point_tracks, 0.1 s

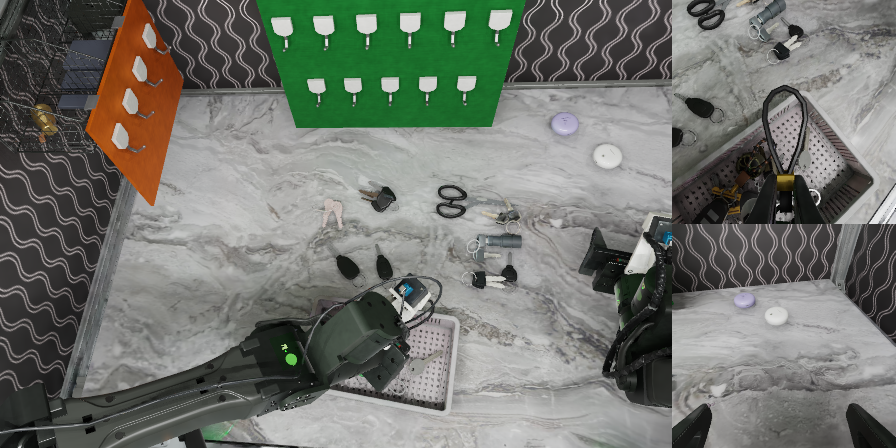R 452 26 810, 26 -68 69, 97 19 -18, 90. L 88 157 745, 58 0 81, 64 61 -46, 11. Camera 868, -11 -45 -89
0: (639.7, 301.6, 0.727)
1: (591.5, 234.0, 0.820)
2: (667.6, 248.0, 0.800)
10: (350.9, 351.9, 0.648)
11: (405.7, 342.6, 0.738)
12: (390.5, 327.1, 0.752)

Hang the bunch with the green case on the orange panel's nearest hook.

0: (639.8, 301.6, 0.727)
1: (591.5, 233.9, 0.819)
2: (667.7, 247.9, 0.800)
10: (349.5, 351.5, 0.647)
11: (403.8, 339.3, 0.738)
12: (390.6, 326.2, 0.750)
